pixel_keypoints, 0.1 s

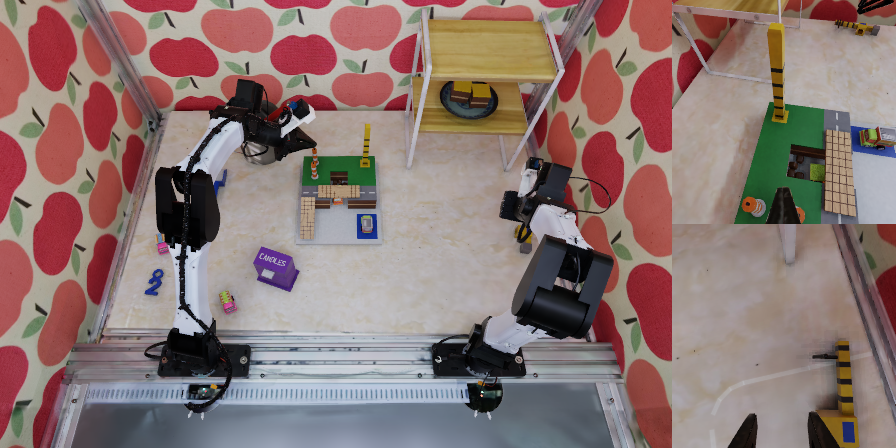R 442 -46 1015, 12 -12 99, 98 19 -10, 33. L -62 -200 1019, 86 12 50, 16 86 -48, 0. Camera 968, -1 -48 -87

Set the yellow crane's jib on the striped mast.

R706479499675476500701483499 L430365500476385500475376500
